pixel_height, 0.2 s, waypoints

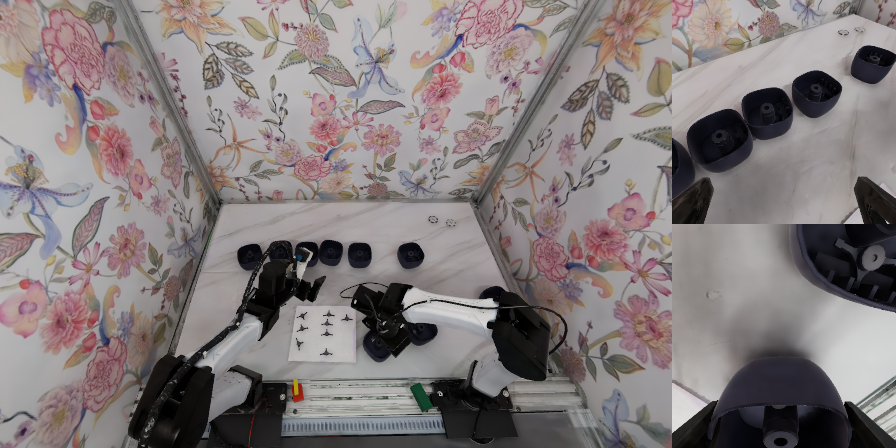R 143 850 271, 4 100 1, 65 -2 -76, 84. L -79 761 441, 50 45 74, 83 0 -56, 96. Camera 910, 0 77 64, 100 0 0

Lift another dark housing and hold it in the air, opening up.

R386324109499497499490 L311280143501502499501
